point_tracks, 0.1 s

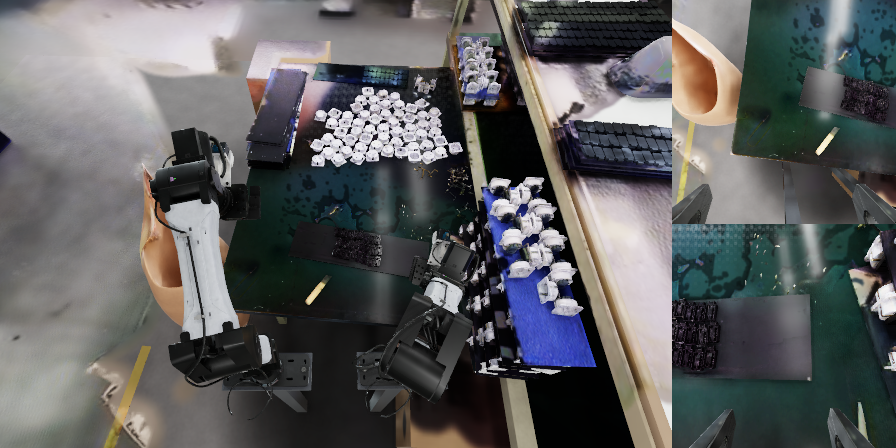R 247 117 974, 2 -12 99, 98 22 1, 62. L -216 -34 757, 2 9 100, 100 -4 -1, 95. Camera 1028, -2 -53 -85
0: (438.4, 279.0, 0.855)
1: (412.2, 263.8, 0.974)
2: (441.4, 270.3, 0.974)
10: (213.2, 198.9, 0.637)
11: (260.6, 206.8, 0.756)
12: (206.7, 209.2, 0.757)

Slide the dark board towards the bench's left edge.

0: (440.0, 280.5, 0.877)
1: (416.5, 260.2, 0.993)
2: (442.5, 265.8, 0.994)
